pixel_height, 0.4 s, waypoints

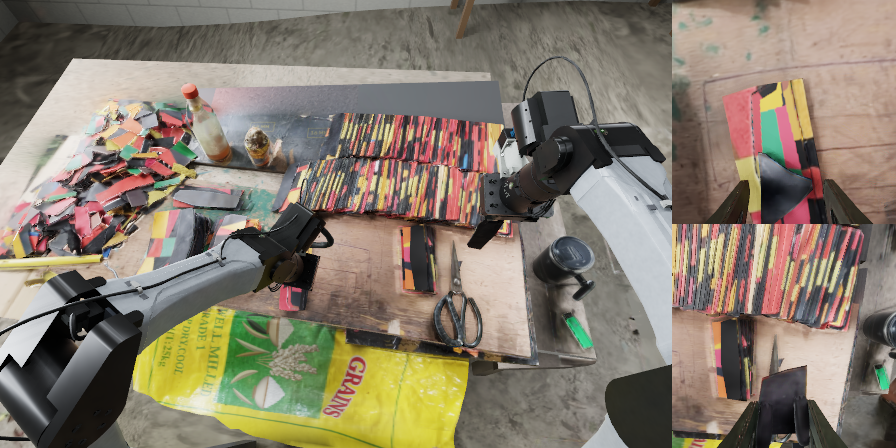R 277 516 323, 2 96 29, 100 0 -6, 34. L -81 676 276, 8 94 32, 97 0 -24, 53. Camera 700, 0 87 50, 100 0 0

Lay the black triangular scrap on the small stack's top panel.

R490212183500500500496 L295259069507499495501
